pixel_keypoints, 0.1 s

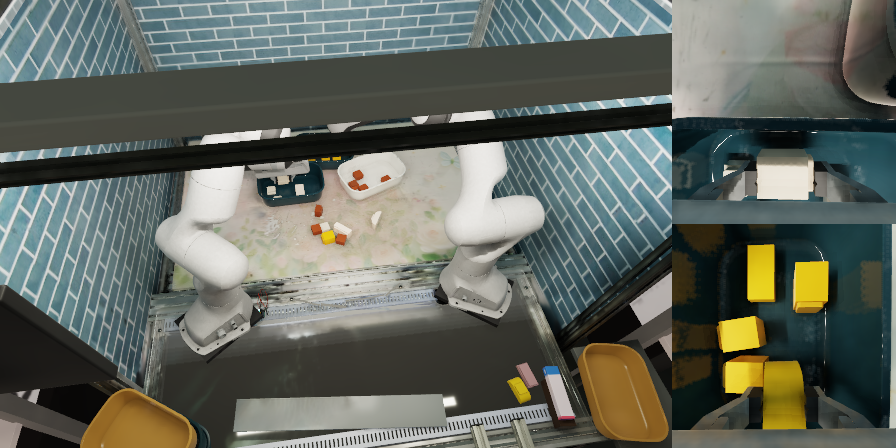R 11 -311 1636, 1 63 78, -3 -78 63, 32. L -199 -168 1554, -2 61 80, 98 -13 12, 42. Camera 1191, 0 -59 -81

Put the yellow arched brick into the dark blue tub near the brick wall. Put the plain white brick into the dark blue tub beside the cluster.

R503351508502391512502380506 L445400505454434505441435506
